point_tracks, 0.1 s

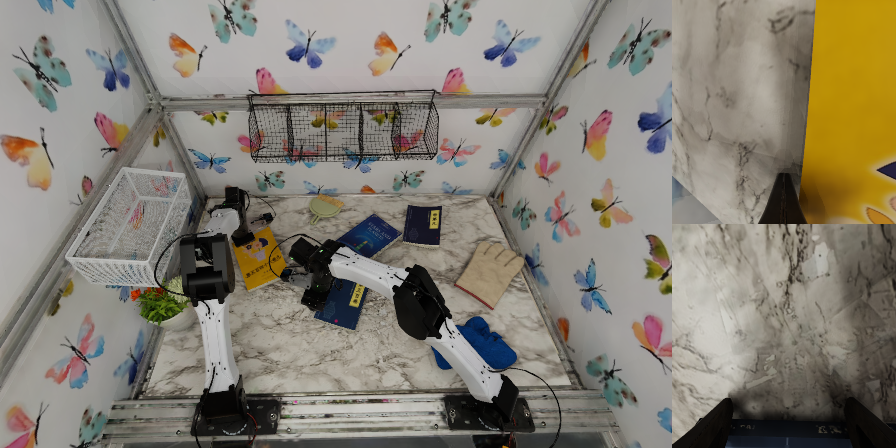R -57 220 942, -15 59 79, 32 -73 61, 80. L -327 45 1087, -15 30 94, 46 86 -20, 0. Camera 878, 0 -64 -77
0: (322.0, 278.4, 0.847)
1: (311.4, 310.9, 0.912)
2: (323.0, 282.3, 0.972)
10: (238.0, 226.7, 0.974)
11: (244.1, 239.2, 1.085)
12: (241.8, 234.2, 1.089)

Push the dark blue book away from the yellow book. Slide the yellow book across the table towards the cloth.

0: (329.2, 282.7, 0.839)
1: (324.3, 317.4, 0.901)
2: (332.4, 287.4, 0.963)
10: (237.5, 237.1, 0.950)
11: (246.0, 251.6, 1.057)
12: (242.7, 247.2, 1.062)
